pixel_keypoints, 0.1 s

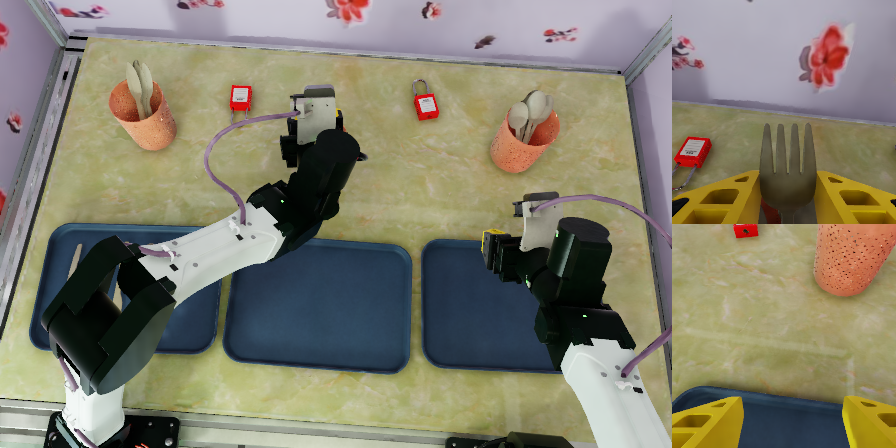R 275 16 809, -7 -46 89, 100 -8 4, 52. L -32 -172 811, -4 -81 59, 100 -5 0, 26. Camera 879, 1 -34 -94

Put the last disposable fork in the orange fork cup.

R709578500652518500700513500 L486436523489348519477350518
